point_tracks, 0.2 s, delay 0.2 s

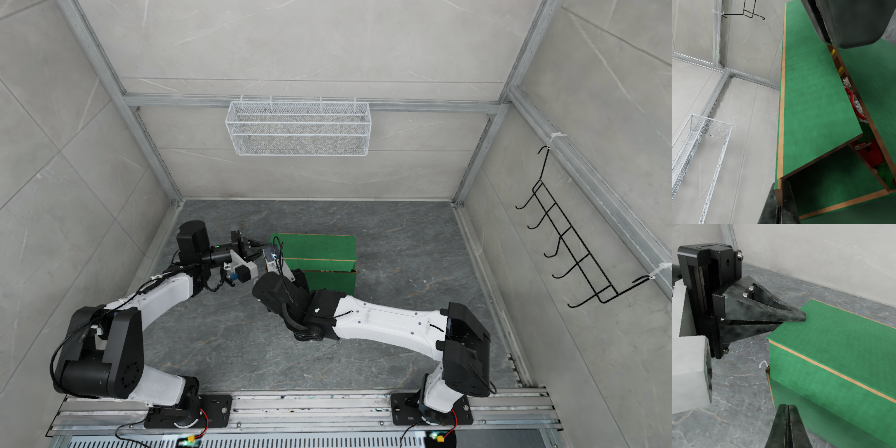R -147 127 734, -40 -30 87, 90 -33 30, 0. L -186 63 799, 93 -16 32, -2 87 49, 2. Camera 876, 2 -65 -76
0: (289.8, 299.9, 0.630)
1: (273.5, 276.2, 0.731)
2: (281.1, 273.1, 0.737)
10: (221.1, 255.4, 0.760)
11: (268.2, 250.4, 0.805)
12: (267.4, 243.5, 0.794)

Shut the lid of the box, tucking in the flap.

0: (290.2, 296.9, 0.637)
1: (273.9, 273.9, 0.738)
2: (281.5, 270.9, 0.744)
10: (221.6, 255.6, 0.754)
11: (269.3, 251.1, 0.795)
12: (268.6, 245.0, 0.785)
